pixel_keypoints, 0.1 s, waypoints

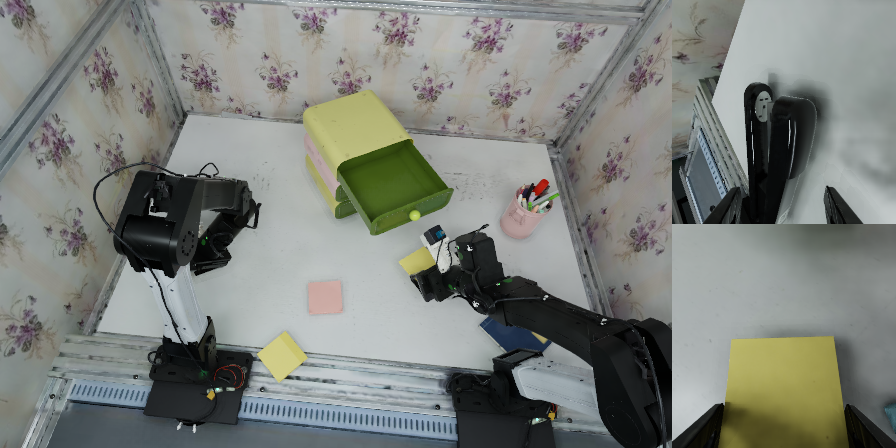R 210 105 922, -37 -7 92, 85 -42 31, 77. L -333 108 915, -65 63 43, 54 -2 84, 54. Camera 875, 2 -56 -83

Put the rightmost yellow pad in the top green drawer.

R627584500582575506601558492 L353523412367556456327576467
